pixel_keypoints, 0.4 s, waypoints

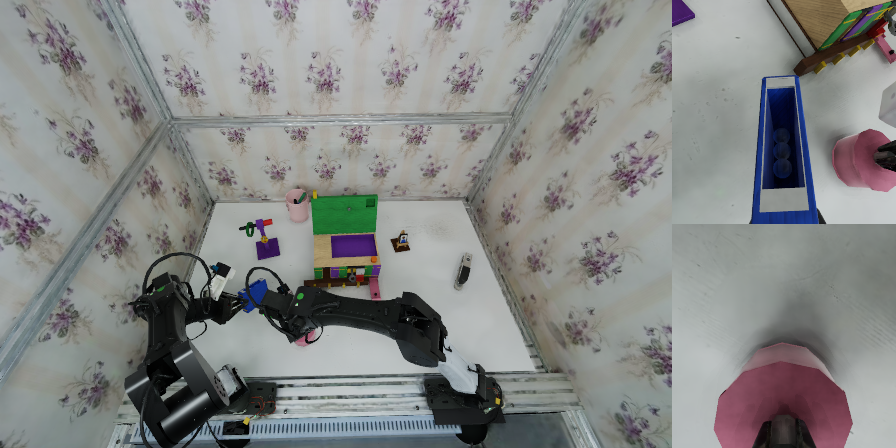R -103 301 812, -11 47 88, 83 -44 34, 16. L -270 222 787, 60 7 80, 79 10 -60, 24. Camera 884, 0 -64 -77

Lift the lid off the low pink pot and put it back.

R468634481464648486470642480 L365627500409617509404615491
